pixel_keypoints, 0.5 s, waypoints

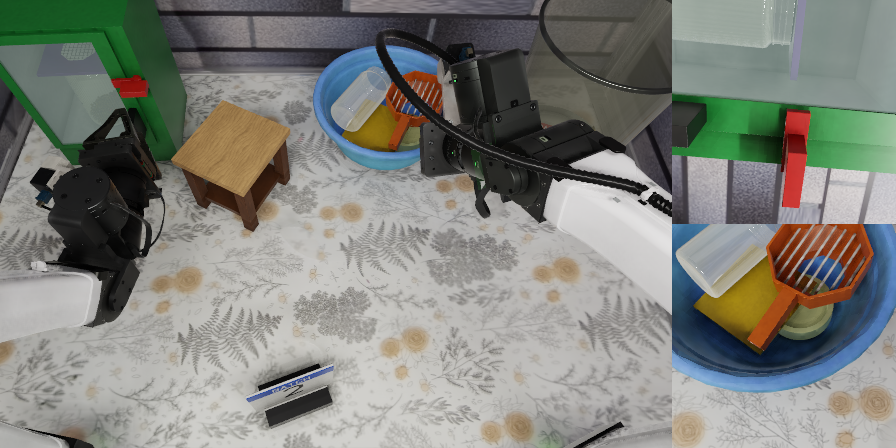R 142 -116 648, -13 -27 96, 99 -13 10, 0. L -287 -132 658, -13 -86 50, -8 -49 -87, 45. Camera 709, 2 -49 -87

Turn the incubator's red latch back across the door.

R639389500596375500611372500 L284482481282344477303394485
